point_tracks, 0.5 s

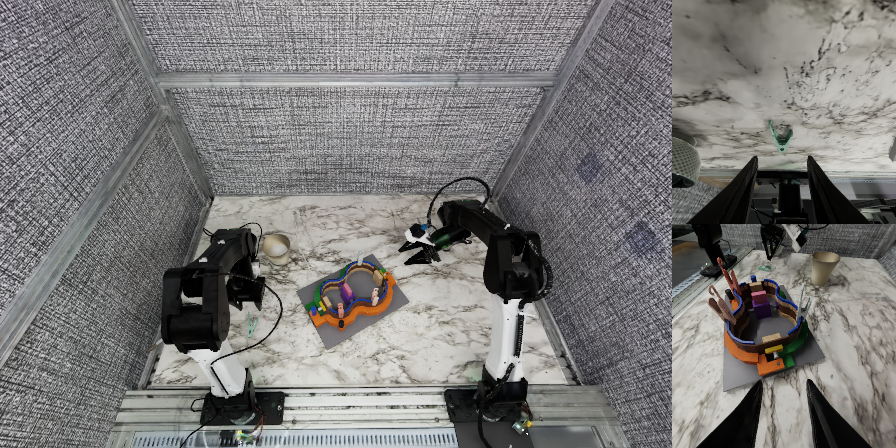R 215 98 925, -83 47 30, -20 -76 62, 43. L -248 237 864, 0 82 57, 100 -1 1, 49. Camera 880, 0 -64 -77
0: (442.4, 238.3, 0.888)
1: (409.4, 264.5, 0.905)
2: (402.4, 247.7, 0.944)
10: (242.5, 276.5, 0.796)
11: (262.0, 306.4, 0.865)
12: (237.9, 306.6, 0.864)

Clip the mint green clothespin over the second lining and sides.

0: (442.4, 238.3, 0.888)
1: (409.5, 264.7, 0.905)
2: (402.4, 247.6, 0.944)
10: (245.7, 291.3, 0.823)
11: (264.3, 319.2, 0.892)
12: (240.7, 318.8, 0.893)
